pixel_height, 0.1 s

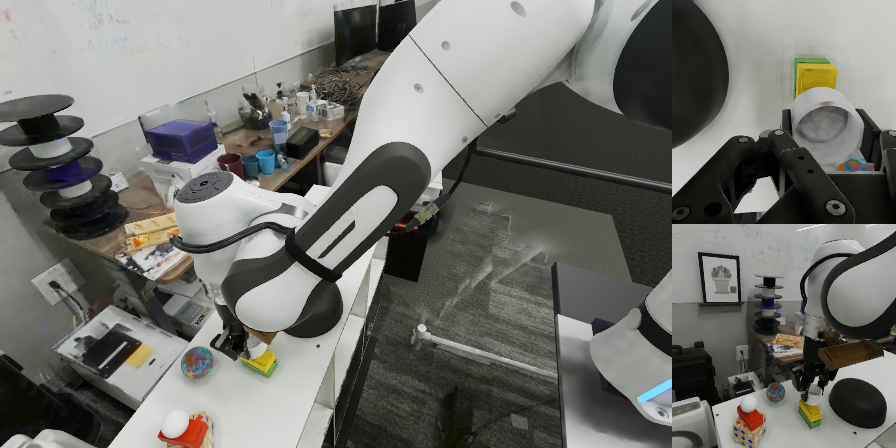R -154 548 322, 0 100 0, -42 0 -91, 49. Camera 633, 0 63 77, 100 0 0

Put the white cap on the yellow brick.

R253344077500500500485
